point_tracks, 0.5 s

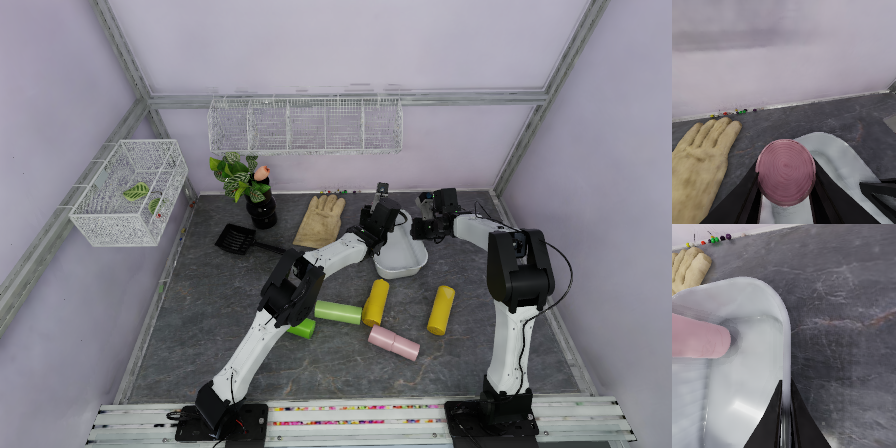R 253 25 1049, -33 12 94, 94 3 33, 4. L 132 -49 1011, 14 -46 88, 99 13 -9, 39. Camera 872, 0 -64 -77
0: (436.4, 227.5, 0.937)
1: (410.3, 231.6, 1.045)
2: (416.7, 231.7, 1.053)
10: (377.2, 226.2, 0.905)
11: (387.5, 209.7, 1.008)
12: (368.8, 207.4, 1.013)

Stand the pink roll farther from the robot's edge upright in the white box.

0: (435.5, 227.3, 0.937)
1: (410.1, 231.4, 1.046)
2: (415.4, 231.5, 1.053)
10: (378.6, 230.6, 0.920)
11: (381.7, 211.9, 1.024)
12: (375.4, 211.2, 1.025)
